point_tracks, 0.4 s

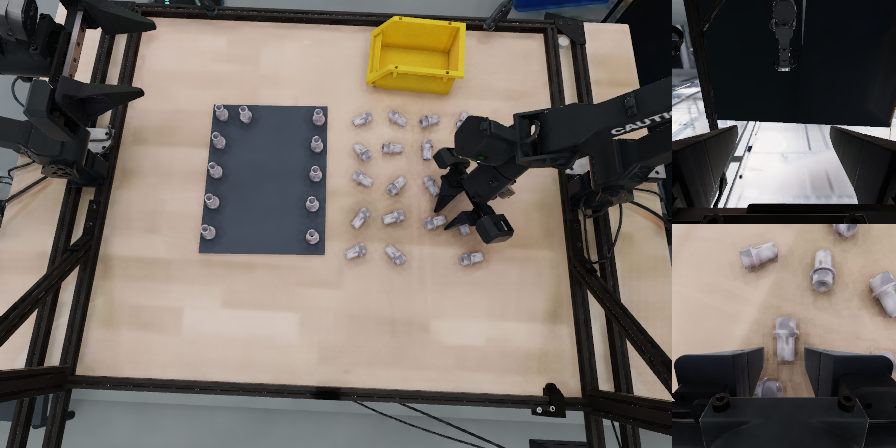R 197 -12 782, -47 55 69, -37 -83 41, 34. L -217 -182 472, 100 5 4, 4 -96 27, 80. Camera 768, 1 -28 -96
0: (491.6, 175.8, 0.699)
1: (451.4, 229.8, 0.771)
2: (437.3, 205.1, 0.794)
10: (26.1, 50.0, 0.467)
11: (145.9, 19.9, 0.486)
12: (130.8, 98.0, 0.459)

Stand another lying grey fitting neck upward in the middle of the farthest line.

0: (493.1, 172.8, 0.690)
1: (448.5, 220.8, 0.768)
2: (442.1, 210.0, 0.778)
10: (26.2, 50.0, 0.468)
11: (145.9, 20.0, 0.486)
12: (130.8, 98.0, 0.459)
